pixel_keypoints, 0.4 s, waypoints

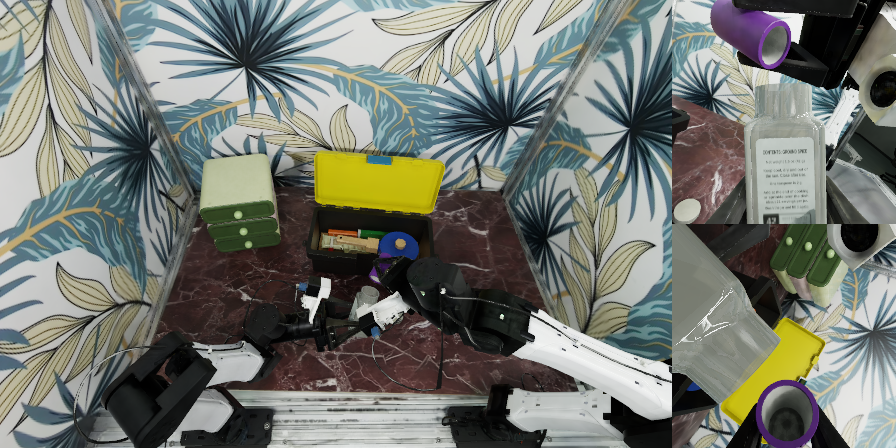R 96 91 670, -47 -29 84, -53 -66 -53, 32. L 45 199 699, 99 -15 -6, 2 45 -89, 45. Camera 904, 1 -61 -79

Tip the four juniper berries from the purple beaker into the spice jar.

R592582522547575498543563529 L466651500521645530521634472
